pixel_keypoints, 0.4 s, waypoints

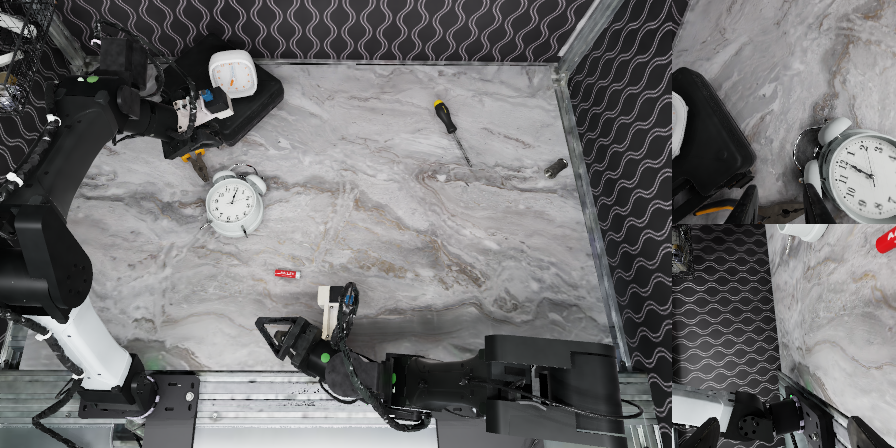R -104 176 724, -85 -33 40, 23 46 86, 81. L -227 -163 806, 55 3 83, 24 95 -20, 31. Camera 852, 1 -37 -93

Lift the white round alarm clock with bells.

R499709500425646497447671503 L350343555388405556389375560
